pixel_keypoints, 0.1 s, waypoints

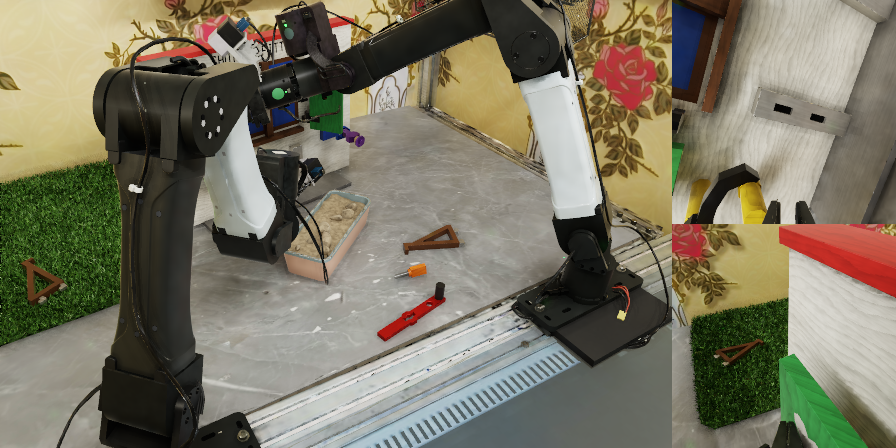R -196 -177 819, -96 29 4, -14 -56 82, 0. L -145 -50 887, -36 -29 89, 46 77 44, 10. Camera 545, 0 -83 -56

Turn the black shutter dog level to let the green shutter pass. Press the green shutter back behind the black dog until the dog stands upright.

R447294499373333500374325500 L433493473416472474408454475
